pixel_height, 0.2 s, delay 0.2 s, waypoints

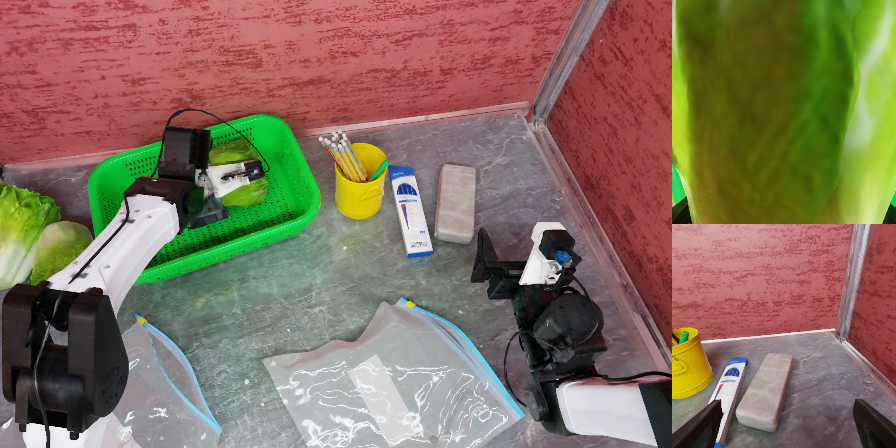R 273 607 352, -4 4 100, 100 3 4, 93. L -246 696 522, -12 73 67, 27 67 -69, 92. Camera 750, 0 85 53, 100 0 0

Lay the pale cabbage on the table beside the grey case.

R514237144 L204184052499500500447
